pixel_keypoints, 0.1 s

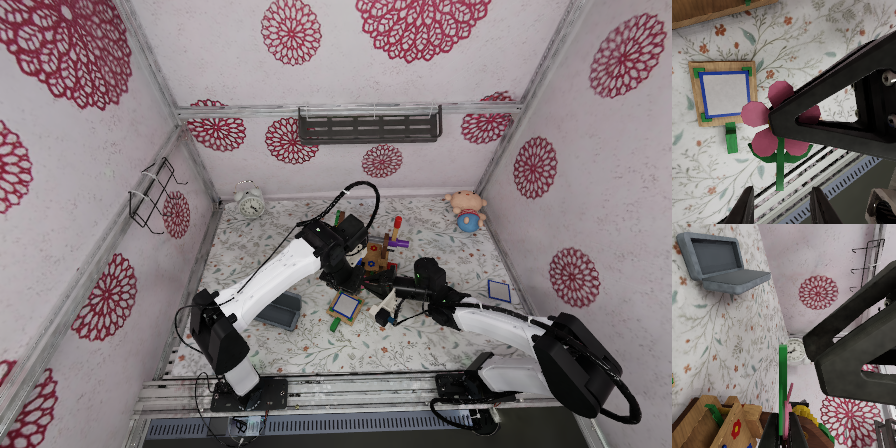R 77 163 777, -92 -5 38, -20 -78 -59, 3. L 42 170 737, 33 60 73, 82 19 -53, 33. Camera 891, -1 -64 -77

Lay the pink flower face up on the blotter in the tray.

R571595500528590497527584503 L503567516526604512506594516
